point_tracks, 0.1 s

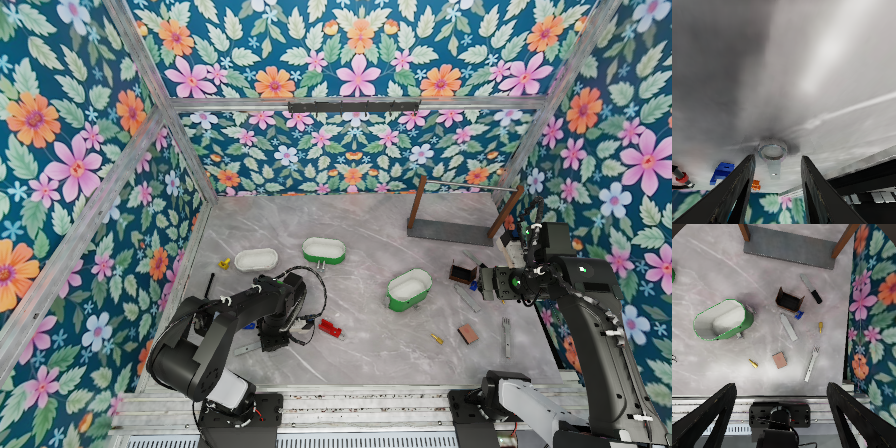R 387 144 712, 0 26 97, 100 -2 0, 94. L -187 330 852, -25 69 68, 33 72 -61, 46. Camera 888, -1 -63 -78
0: (532.0, 281.5, 0.596)
1: (476.1, 285.8, 0.712)
2: (524.4, 284.9, 0.712)
10: (274.3, 321.1, 0.770)
11: (272.1, 352.7, 0.832)
12: (267.5, 330.2, 0.872)

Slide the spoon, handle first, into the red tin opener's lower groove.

0: (532.0, 281.5, 0.596)
1: (476.1, 285.9, 0.712)
2: (524.4, 285.1, 0.712)
10: (274.1, 320.2, 0.772)
11: (272.6, 351.2, 0.835)
12: (267.8, 329.1, 0.875)
